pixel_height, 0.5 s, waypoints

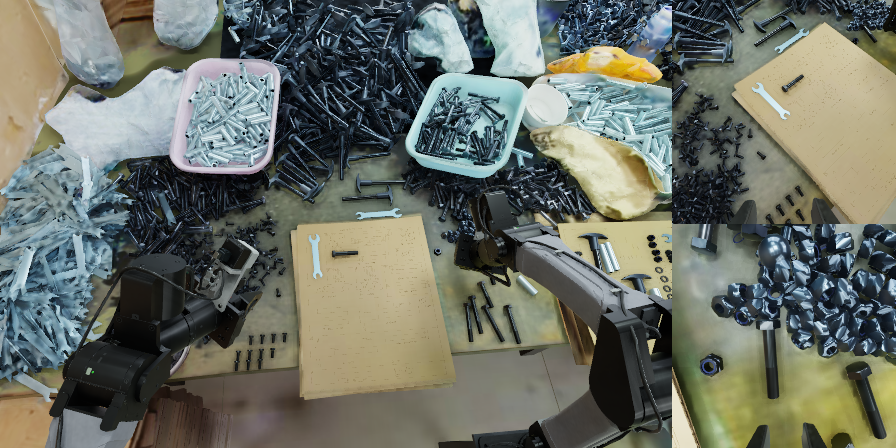R 290 811 356, 2 95 32, 97 5 -22, 21. L -145 601 211, 44 68 59, 80 0 -60, 34. Camera 870, -1 88 48, 100 1 0

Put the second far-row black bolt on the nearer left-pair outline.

R463244060498494499508 L247290268500500500501
